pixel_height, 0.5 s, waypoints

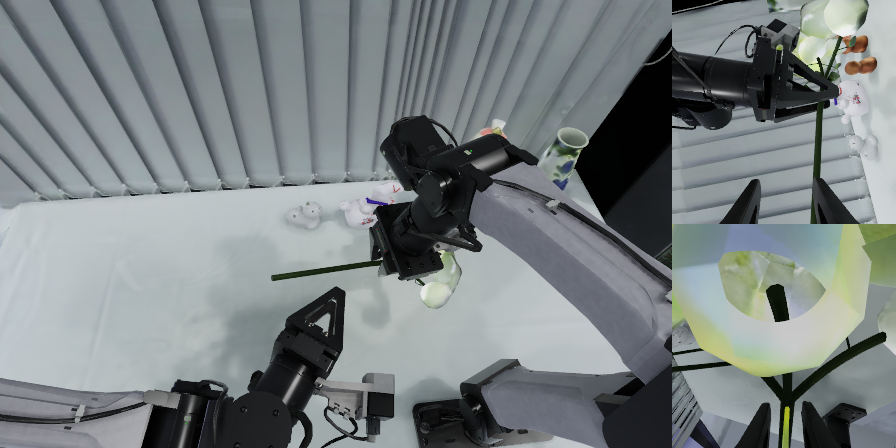R 68 535 302, -31 94 9, 31 19 -93, 24. L -3 473 208, 47 6 88, -19 98 3, 40. Camera 688, 0 82 57, 100 0 0

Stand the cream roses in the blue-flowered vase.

R435195216552479481476 L303310255484520476501
